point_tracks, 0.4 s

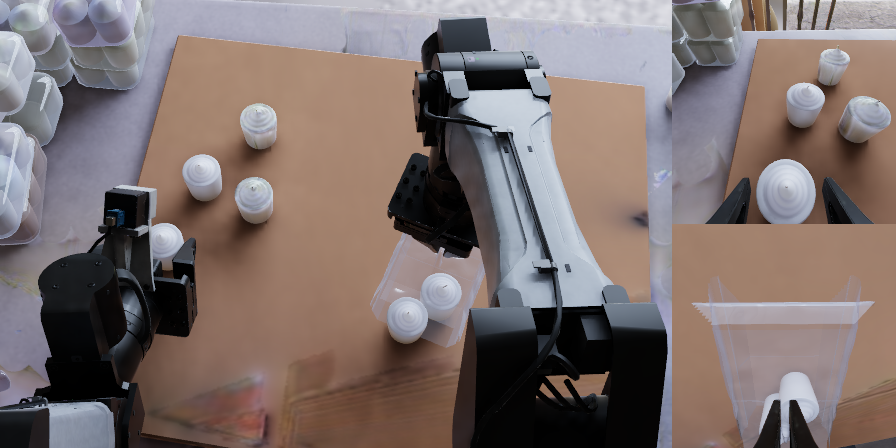R 103 19 793, 0 45 89, 92 36 -18, 8. L -172 22 829, 13 -57 81, 99 12 -7, 54. Camera 806, 0 -44 -90
0: (461.1, 182.0, 0.685)
1: (430.9, 239.1, 0.795)
2: (458.5, 249.8, 0.790)
10: (121.3, 328.1, 0.731)
11: (198.5, 251.1, 0.826)
12: (125.7, 242.3, 0.831)

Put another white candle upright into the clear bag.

0: (461.1, 182.3, 0.685)
1: (434.8, 240.8, 0.794)
2: (454.6, 248.5, 0.791)
10: (125.5, 324.7, 0.743)
11: (200.1, 252.8, 0.840)
12: (128.6, 244.6, 0.845)
